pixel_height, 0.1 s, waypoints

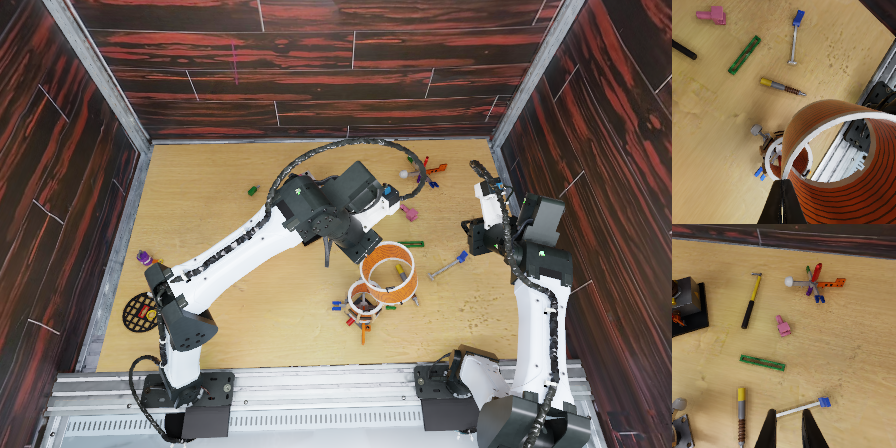R 299 695 406, -26 66 71, 96 8 27, 16. L 75 665 332, 48 87 12, 58 -21 -78, 4. Camera 936, 1 86 50, 100 -1 0

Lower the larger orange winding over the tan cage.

R470233226482512500499 L358251258509507521496
